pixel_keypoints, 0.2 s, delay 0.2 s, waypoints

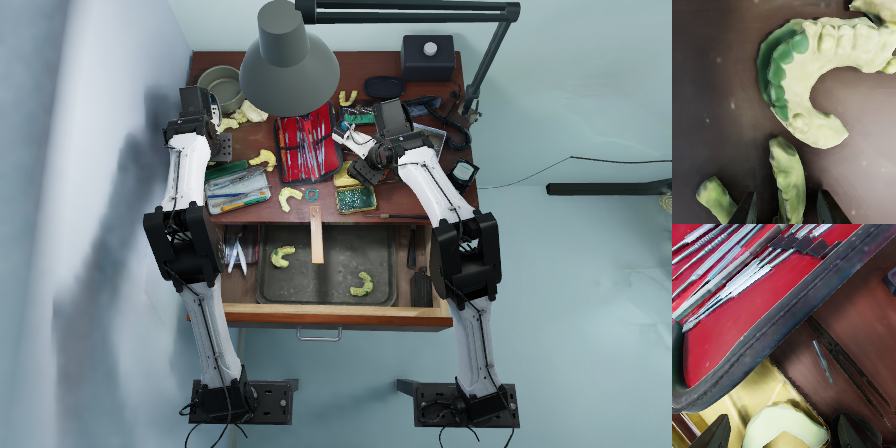R 54 -145 983, -41 0 91, 56 -79 24, 66. L -301 -179 1017, -15 -2 99, 99 3 15, 38. Camera 916, -1 -33 -94

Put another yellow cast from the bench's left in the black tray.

R548402506513435504533392507 L375390526386405520378405526
